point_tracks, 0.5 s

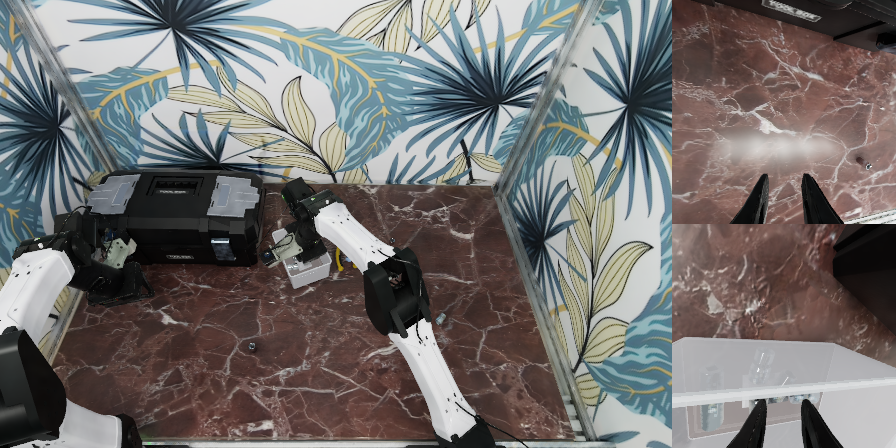R -93 74 1007, -27 45 85, -50 -82 27, 27. L -406 148 834, 25 39 88, 95 -27 -15, 27. Camera 880, 1 -62 -78
0: (309.4, 232.7, 0.905)
1: (303.8, 260.8, 1.001)
2: (295.1, 245.3, 1.014)
10: (98.4, 279.0, 0.728)
11: (153.0, 291.8, 0.831)
12: (133.2, 297.2, 0.838)

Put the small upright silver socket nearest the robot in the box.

0: (299.6, 224.2, 0.811)
1: (296.8, 257.6, 0.908)
2: (282.8, 231.9, 0.924)
10: (98.5, 279.0, 0.728)
11: (152.8, 291.9, 0.831)
12: (133.4, 297.1, 0.838)
